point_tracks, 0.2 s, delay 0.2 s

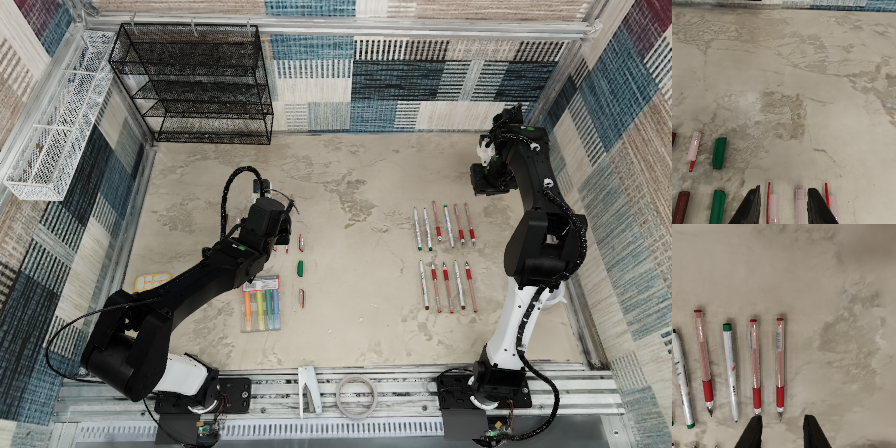R 369 -82 1040, 1 34 94, 100 -2 -1, 25. L -153 -15 986, 2 -37 93, 100 -2 -3, 28. Camera 980, 1 -51 -86
0: (500.2, 168.7, 0.928)
1: (474.0, 191.3, 1.041)
2: (492.1, 191.0, 1.040)
10: (262.4, 237.9, 0.874)
11: (281.6, 217.6, 0.985)
12: (261.5, 218.0, 0.986)

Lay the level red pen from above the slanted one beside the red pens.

0: (527.7, 187.4, 0.857)
1: (491.4, 211.4, 0.968)
2: (520.2, 210.9, 0.968)
10: (220.9, 230.7, 0.821)
11: (250.1, 229.9, 0.942)
12: (220.0, 229.7, 0.941)
